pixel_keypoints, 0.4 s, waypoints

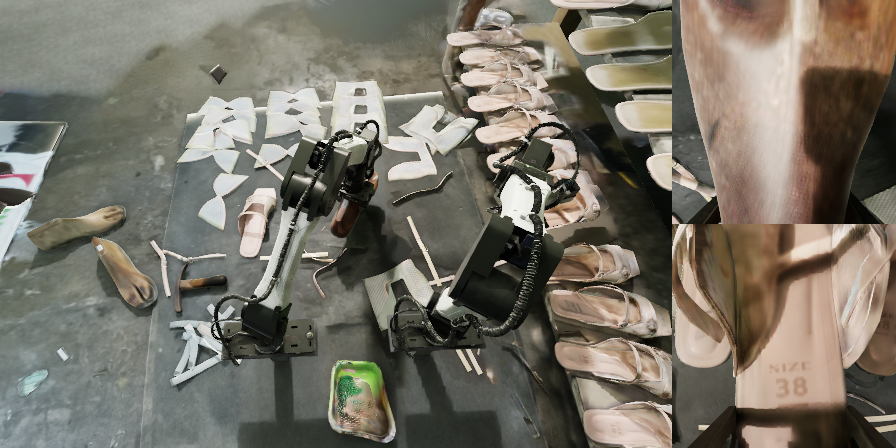R 426 -10 858, 50 30 81, 24 85 -46, 65. L 44 -61 1100, -2 50 87, 89 41 -22, 66. Camera 1056, 0 -47 -88

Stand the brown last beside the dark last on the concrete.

R683462478688477465696503486 L518424482523466489509456482
